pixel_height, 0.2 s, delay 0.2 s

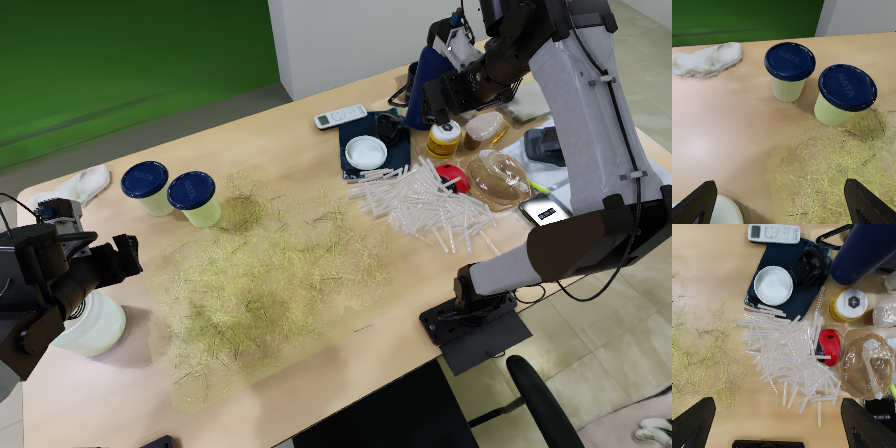R 192 432 499, -21 88 42, 91 2 42, 92. L -400 553 292, -17 61 78, 97 -6 25, 92. Camera 742, -1 85 52, 100 1 0

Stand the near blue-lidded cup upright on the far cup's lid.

L145244141513500507500
